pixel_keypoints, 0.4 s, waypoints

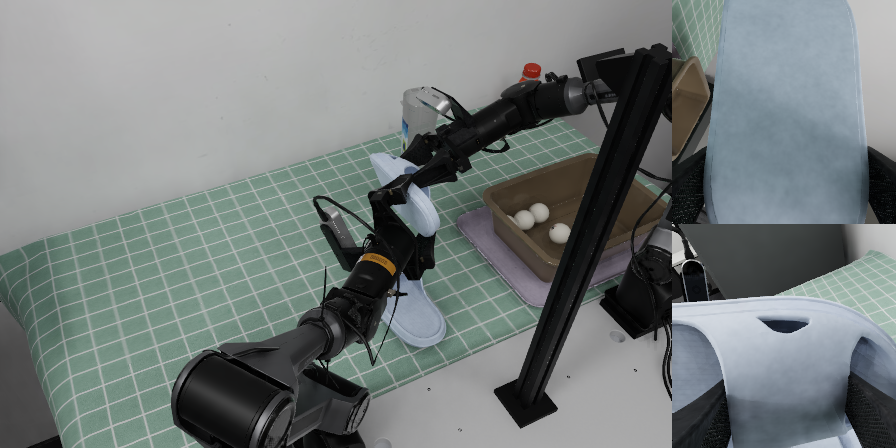R 115 -82 1005, -86 52 -3, -28 -40 87, 65. L 116 -25 912, 44 -62 64, -42 -78 -47, 90. Camera 872, 0 -72 -69

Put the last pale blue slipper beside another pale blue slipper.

R633368501576431519565418485 L543566488561434486590531492
